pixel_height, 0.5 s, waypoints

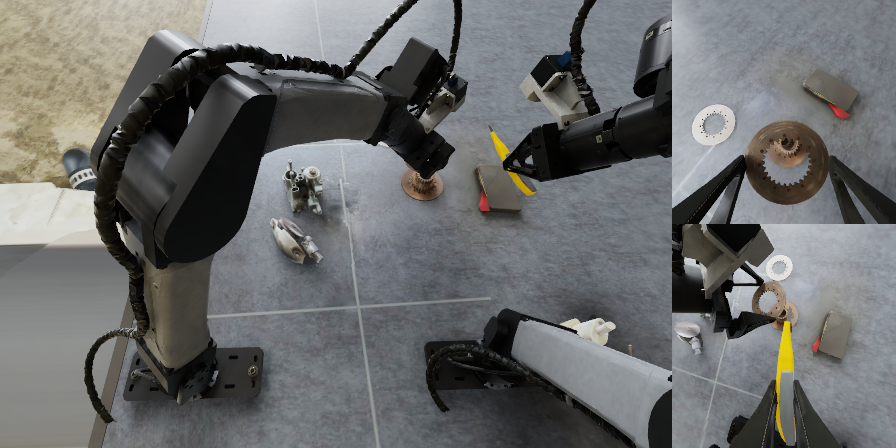R 271 341 298, -25 86 44, 95 12 31, 18. L 180 434 407, 57 73 37, 58 -5 -81, 85. Camera 547, 2 87 49, 100 -2 0

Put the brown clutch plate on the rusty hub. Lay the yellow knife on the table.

R537159225495535488482 L424160079485489521485
